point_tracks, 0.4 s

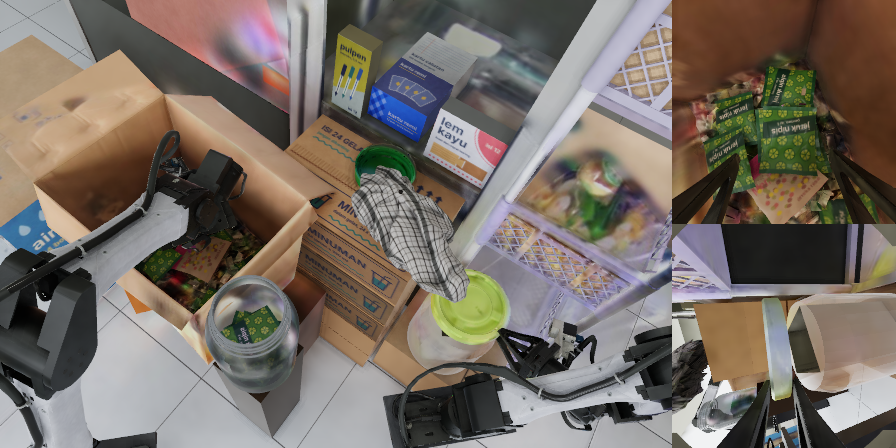R 326 220 910, -63 -54 56, 8 67 74, 23. L -275 0 896, -34 8 94, 87 -34 35, 92. Camera 1297, 8 -51 -86
0: (559.4, 382.3, 0.843)
1: (506.1, 331.7, 0.894)
2: (502.1, 342.6, 0.926)
10: (196.3, 218.8, 0.784)
11: (220.4, 214.5, 0.916)
12: (163.1, 234.4, 0.877)

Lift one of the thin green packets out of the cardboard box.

0: (559.7, 383.8, 0.840)
1: (506.1, 333.6, 0.893)
2: (502.4, 343.2, 0.921)
10: (196.2, 218.8, 0.784)
11: (220.3, 214.5, 0.916)
12: (163.0, 234.4, 0.877)
